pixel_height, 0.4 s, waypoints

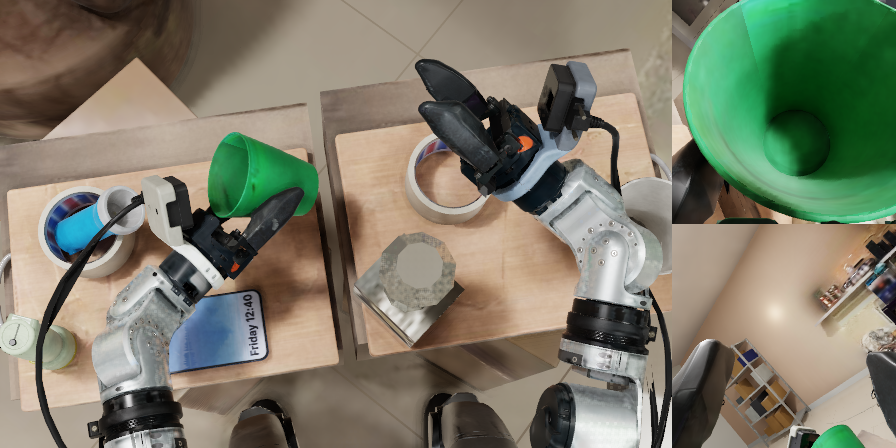R 73 626 262, -74 -44 51, 8 70 71, 75. L -58 783 231, 65 2 76, 52 -74 -43, 68. Camera 920, 0 97 24, 100 0 0

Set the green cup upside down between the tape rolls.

R428086297509504497501 L296145197499505464459
